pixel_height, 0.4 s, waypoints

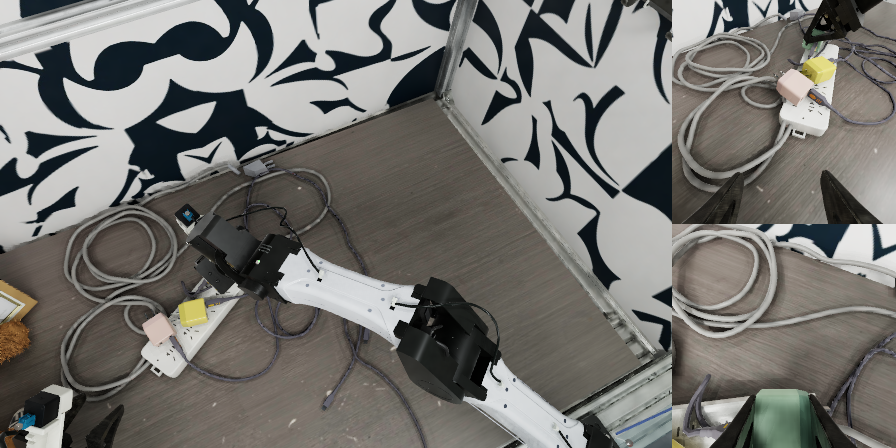R -226 717 323, -52 74 43, 64 0 77, 41. L -365 693 63, 24 52 82, 96 -2 -27, 65. Camera 776, -1 88 47, 100 1 0

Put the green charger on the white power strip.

R218256059499500498518 L097408083500500500501
